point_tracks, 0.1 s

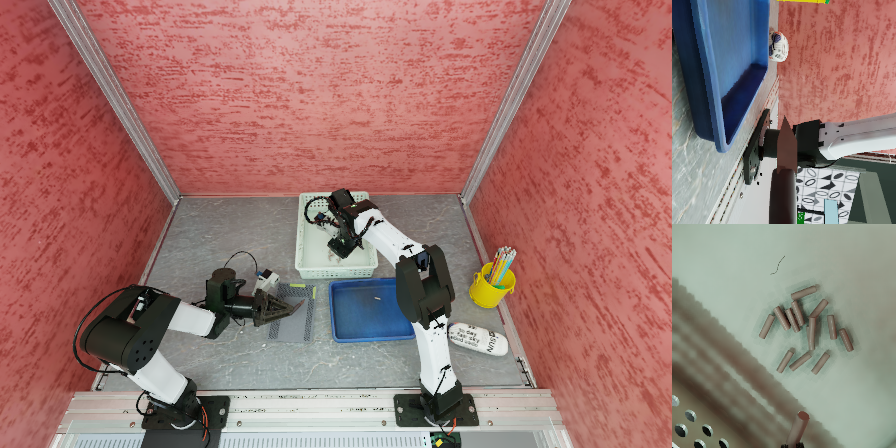R 18 80 964, -15 43 89, 63 -65 42, 3. L -127 233 828, 99 12 8, 14 -65 -75, 9. Camera 888, 0 -64 -77
0: (348.9, 234.4, 0.857)
1: (339.3, 252.2, 0.959)
2: (344.0, 247.0, 0.969)
10: (243.1, 306.7, 0.818)
11: (288.6, 308.5, 0.817)
12: (288.4, 313.3, 0.839)

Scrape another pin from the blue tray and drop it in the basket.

0: (351.2, 232.0, 0.884)
1: (342.2, 248.3, 0.989)
2: (345.9, 243.9, 0.997)
10: (243.1, 306.7, 0.818)
11: (288.6, 309.3, 0.820)
12: (288.5, 312.6, 0.835)
